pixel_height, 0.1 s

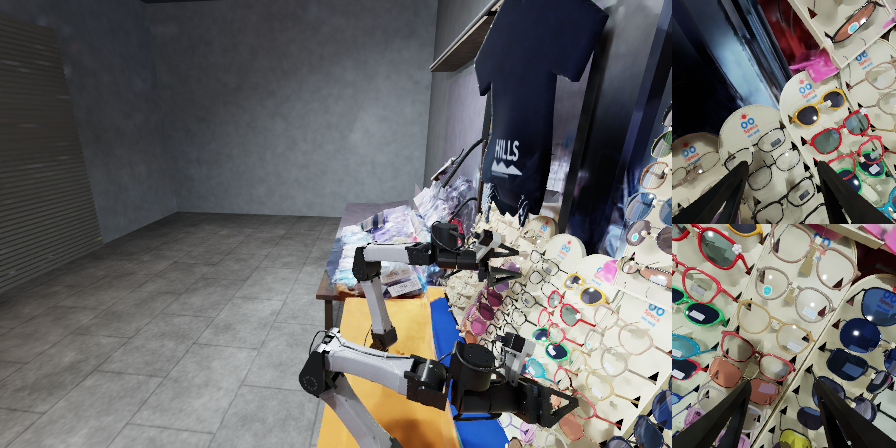R 420 497 497, 100 3 4, 5 -46 -89, 69. L 474 357 796, 93 -9 -37, -28 49 -83, 73. Camera 860, 0 30 95, 100 0 0

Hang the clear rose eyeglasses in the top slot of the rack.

R548397352502497505499 L515263502500500500499
